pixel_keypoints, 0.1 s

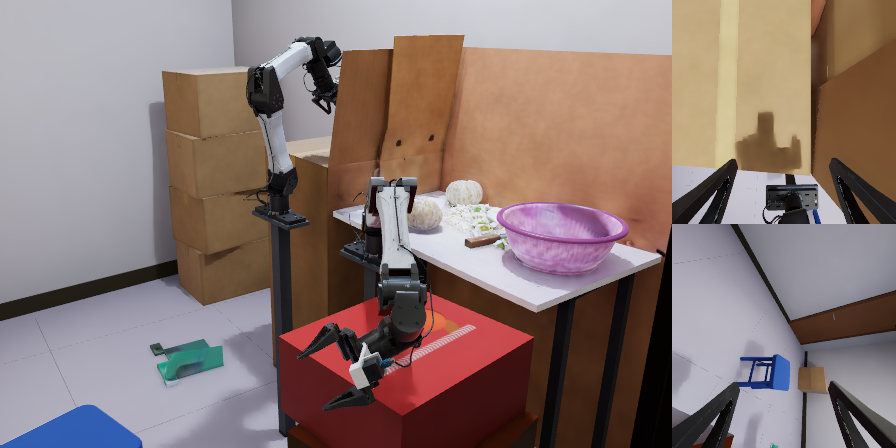R -32 263 998, -87 43 -23, -43 -90 -5, 95. L 4 -379 2001, 38 74 55, 63 23 -74, 95. Camera 598, 0 -95 -32

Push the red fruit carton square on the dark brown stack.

R539659492494757491463667492
